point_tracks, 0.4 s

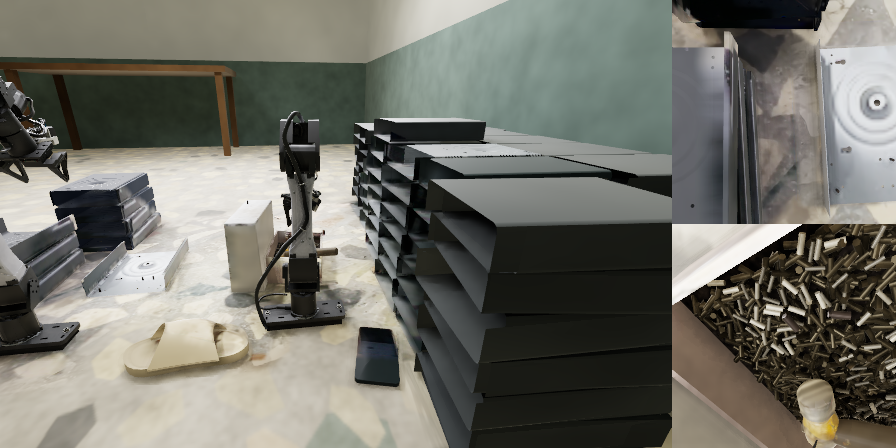R -140 0 1055, -24 94 24, 83 33 -44, 20. L -769 -123 863, -6 66 75, 99 -4 11, 92. Camera 514, 0 -93 -36
0: (301.0, 188.2, 1.026)
1: (288.2, 222.0, 1.064)
2: (297.6, 226.1, 1.046)
10: (14.1, 138.7, 0.773)
11: (68.0, 177.0, 0.869)
12: (21.8, 178.2, 0.857)

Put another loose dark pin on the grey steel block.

0: (291.9, 190.4, 1.045)
1: (286.8, 226.5, 1.076)
2: (299.0, 226.3, 1.079)
10: (14.1, 138.6, 0.773)
11: (68.0, 176.9, 0.869)
12: (21.8, 178.1, 0.857)
